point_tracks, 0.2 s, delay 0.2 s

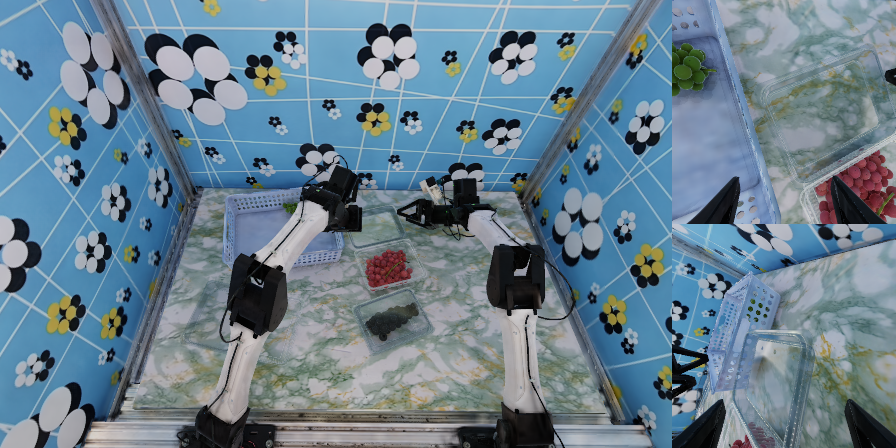R 212 -26 1066, -88 1 47, 46 20 86, 89. L 26 0 984, 24 19 95, 97 -2 -24, 62. Camera 900, 1 -62 -79
0: (446.6, 214.7, 1.010)
1: (400.4, 211.2, 1.019)
2: (410.9, 219.2, 1.113)
10: (335.2, 214.7, 0.870)
11: (359.8, 223.8, 0.974)
12: (331.3, 224.3, 0.994)

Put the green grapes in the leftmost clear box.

0: (446.4, 215.1, 1.011)
1: (400.3, 211.4, 1.020)
2: (410.8, 219.6, 1.115)
10: (322.3, 205.6, 0.857)
11: (346.5, 205.2, 0.967)
12: (319.7, 217.1, 0.981)
